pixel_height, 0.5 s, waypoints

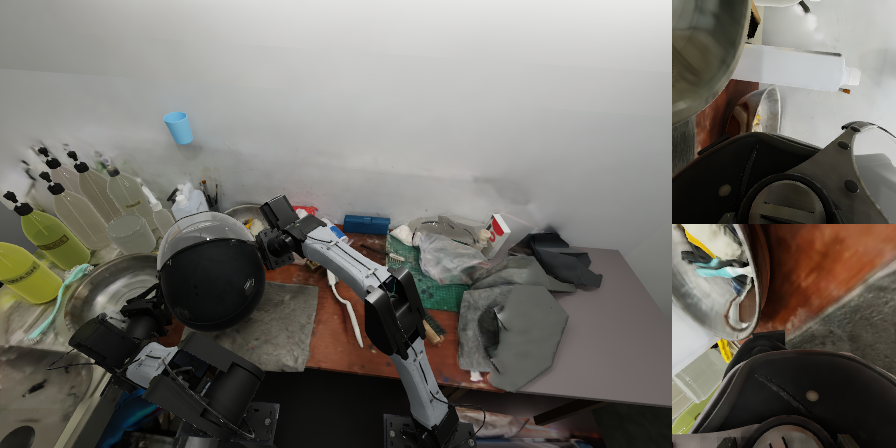R -177 661 494, -54 78 32, 39 57 -73, 47. L -414 669 371, -7 23 97, -8 -97 22, 47. Camera 837, 2 73 68, 100 -3 0

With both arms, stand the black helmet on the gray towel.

R260259153502496504456 L170300139504507495456
